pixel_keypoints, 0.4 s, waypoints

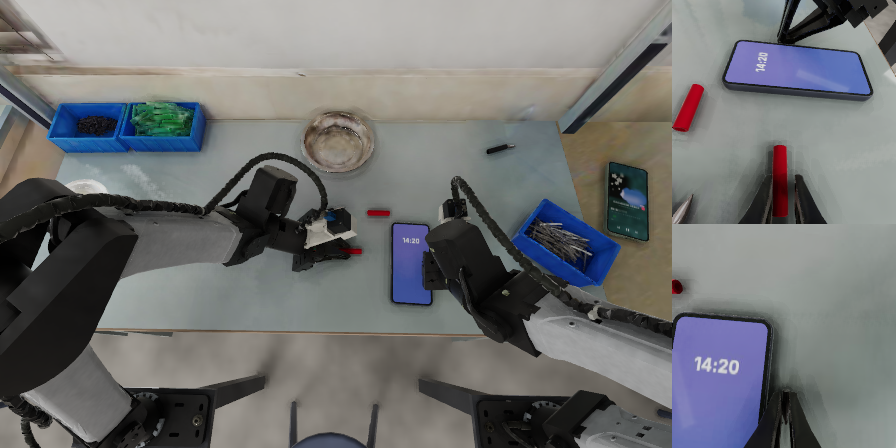R 192 57 608, 0 -20 98, 100 -4 -1, 8. L 14 51 614, 84 27 48, -3 89 -45, 17. Camera 602, -2 -38 -93

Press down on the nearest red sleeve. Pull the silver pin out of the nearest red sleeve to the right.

R628576486592542489613540489 L452502469512540467513508468
